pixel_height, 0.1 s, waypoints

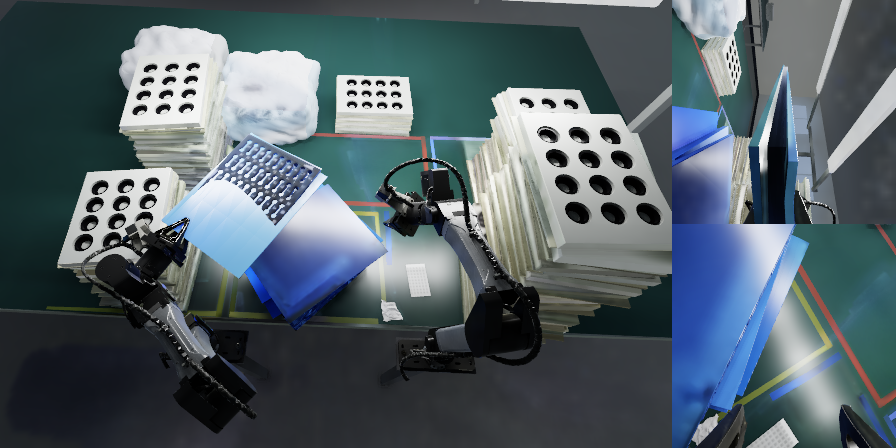R 175 811 470, -45 79 42, 51 -16 85, 59. L -341 727 389, 46 0 89, -6 -100 3, 15. Camera 1142, 2 88 48, 100 -2 0

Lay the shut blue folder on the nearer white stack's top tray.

R396222340528479509499 L145221432504471506485
